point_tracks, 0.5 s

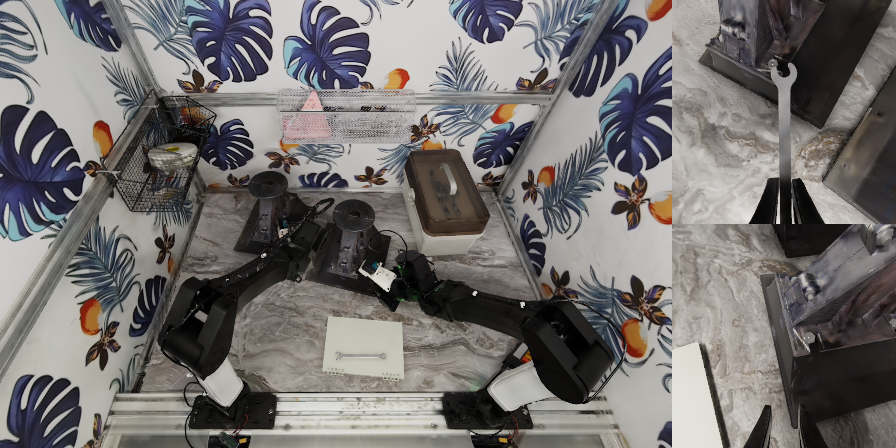R 101 176 894, -61 9 79, 48 -74 46, 19. L -138 105 921, -29 8 95, 93 -20 30, 8. Camera 893, 1 -63 -78
0: (405.4, 289.8, 0.799)
1: (368.9, 292.7, 0.885)
2: (375.0, 281.1, 0.903)
10: (295.0, 261.7, 0.807)
11: (292.9, 259.1, 0.925)
12: (283.4, 261.4, 0.917)

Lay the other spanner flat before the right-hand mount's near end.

0: (384.4, 317.9, 0.734)
1: (371.2, 341.8, 0.818)
2: (372.0, 325.3, 0.843)
10: (295.4, 262.8, 0.815)
11: (290.8, 261.2, 0.931)
12: (284.1, 262.7, 0.925)
